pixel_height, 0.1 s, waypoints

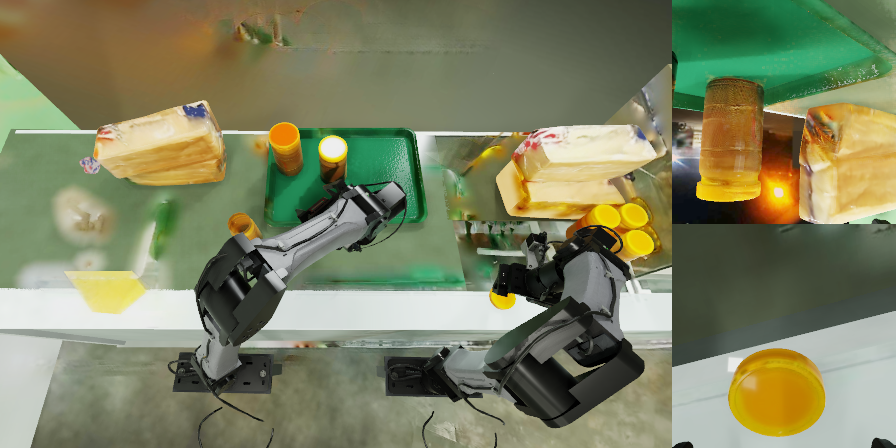R 417 757 151, -1 100 0, 96 1 -27, 82. L -38 685 341, -54 59 60, -73 3 -69, 81. Camera 813, 2 92 39, 100 -2 0

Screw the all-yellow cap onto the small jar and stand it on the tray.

R515293057500501500501 L291218130508490496497
